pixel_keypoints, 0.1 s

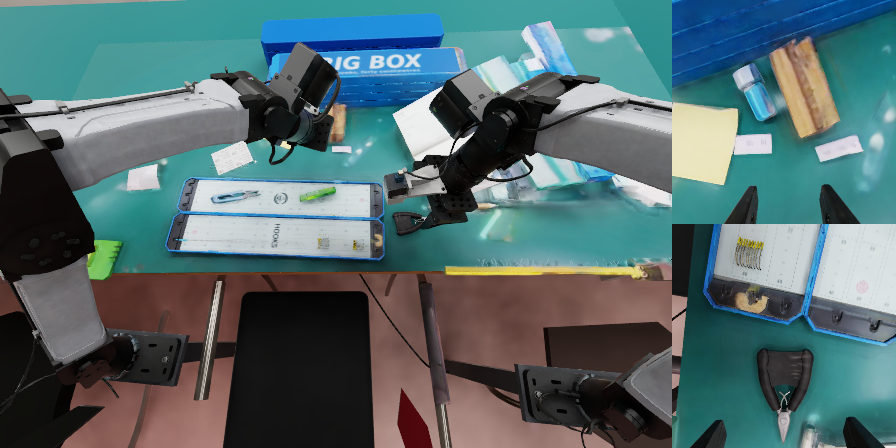R 159 -31 527, -29 43 85, -18 -90 39, 73. L -45 -195 596, 17 -23 96, 95 30 -10, 40. Camera 551, -3 -38 -92

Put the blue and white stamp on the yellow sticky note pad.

R628418500593511498577441502 L466332550488340543463338537
